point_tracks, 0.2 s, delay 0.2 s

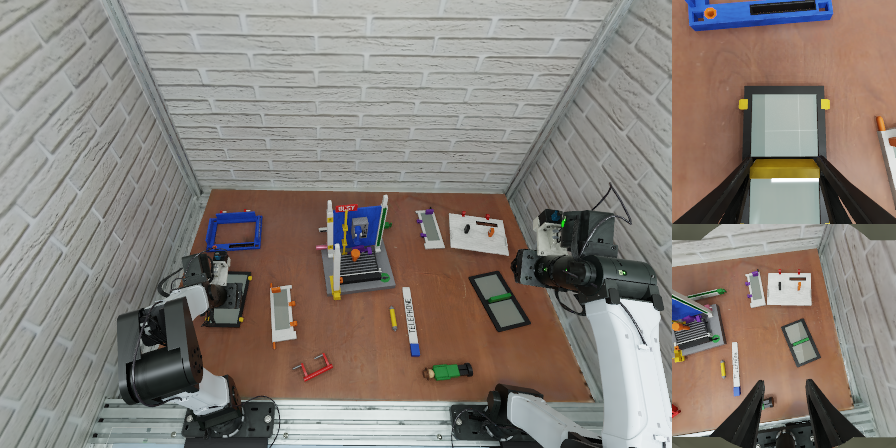R 406 92 704, 7 8 99, 99 13 -8, 42. L -310 201 948, 2 17 99, 100 1 -2, 64. Camera 897, 1 -62 -78
0: (560.8, 270.9, 0.585)
1: (511.8, 265.4, 0.707)
2: (542.1, 269.5, 0.702)
10: (211.5, 296.2, 0.830)
11: (242.3, 294.5, 0.947)
12: (213.2, 294.1, 0.949)

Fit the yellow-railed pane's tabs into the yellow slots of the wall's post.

0: (560.8, 270.8, 0.585)
1: (511.6, 265.3, 0.707)
2: (542.3, 269.5, 0.702)
10: (210.8, 294.7, 0.827)
11: (239.0, 291.8, 0.946)
12: (214.5, 291.6, 0.946)
